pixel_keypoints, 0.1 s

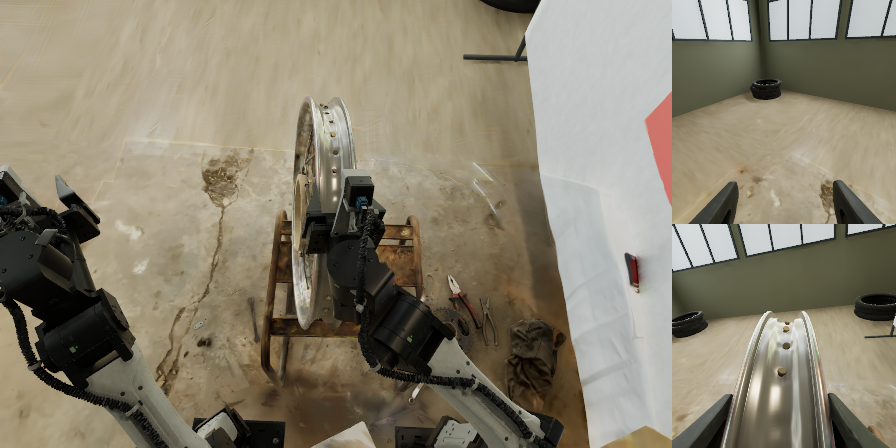R 2 -49 612, -13 -84 52, 98 -2 21, 64. L -424 -42 578, -54 -73 42, 84 -46 27, 65. Camera 1316, 0 -49 -87

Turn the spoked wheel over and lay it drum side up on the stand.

R515565494485460504513458491 L224552500235435501169477499
